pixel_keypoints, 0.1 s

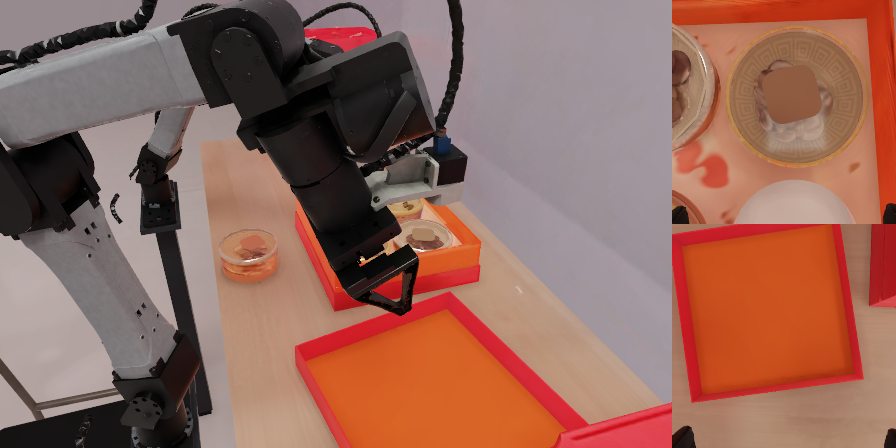R 44 47 472, 42 68 60, 30 52 -80, 92. L 32 -62 915, 15 99 4, -96 16 -23, 93. Camera 586, 1 -84 -54

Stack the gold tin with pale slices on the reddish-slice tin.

R492438500524523503569631495 L507361499485460496544450497
